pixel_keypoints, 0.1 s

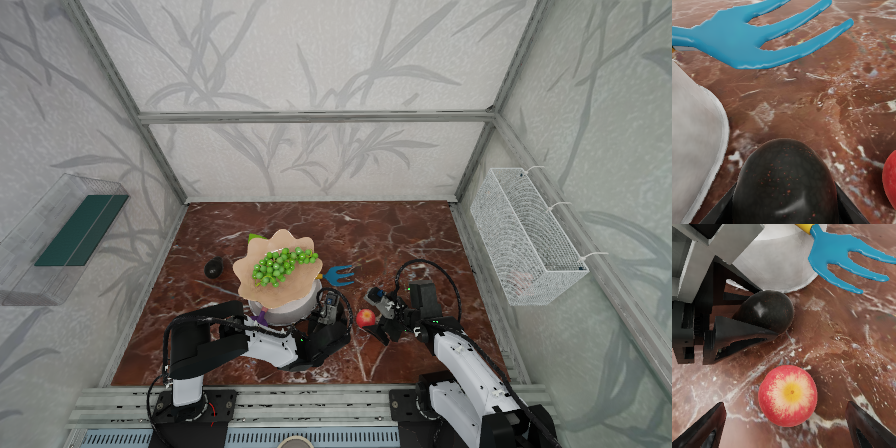R 106 261 828, -67 13 73, 49 -67 56, 85. L -7 270 889, 26 -30 92, 96 21 -20, 59. Camera 886, 0 -64 -76

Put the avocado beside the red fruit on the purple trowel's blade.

R572643500530658503543616497 L485671471509636474488625472
